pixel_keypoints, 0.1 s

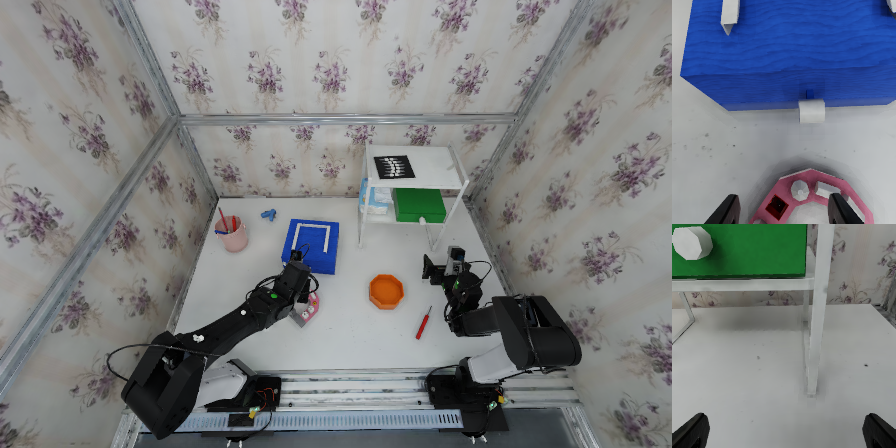R 347 113 907, -3 -65 76, 100 2 5, 93. L -126 186 867, 3 -5 100, 99 13 -2, 52. Camera 882, 1 -63 -77

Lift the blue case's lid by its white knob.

L462592524479577520460574521
